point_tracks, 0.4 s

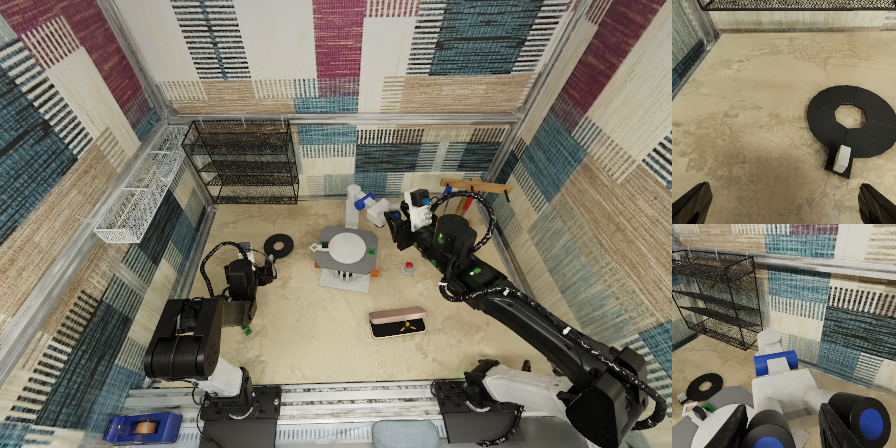R 152 -28 717, -46 -58 67, 88 -36 29, 47. L -279 131 933, -18 -38 91, 98 -7 16, 93. Camera 884, -1 -63 -77
0: (428.4, 242.6, 0.637)
1: (385.1, 217.8, 0.707)
2: (406.8, 208.4, 0.727)
10: (247.4, 284.7, 0.824)
11: (268.9, 262.1, 0.942)
12: (233.4, 265.4, 0.923)

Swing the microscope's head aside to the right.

0: (449.9, 227.8, 0.666)
1: (400.8, 211.2, 0.724)
2: (417.3, 199.0, 0.751)
